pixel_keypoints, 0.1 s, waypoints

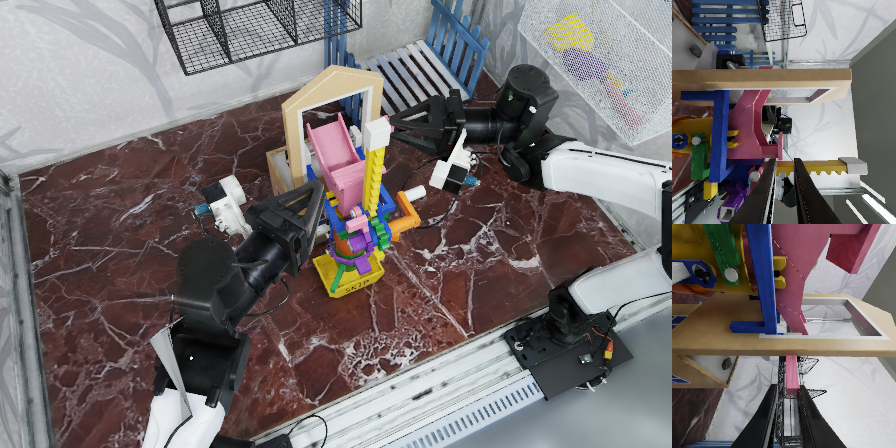R 94 -149 751, -100 1 -4, 3 -48 -88, 21. L -27 -35 615, 57 -71 41, 0 -50 -87, 19. Camera 857, 0 -51 -86

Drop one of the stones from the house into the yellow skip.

R650349501571361498575337503 L418567499478445497479473503
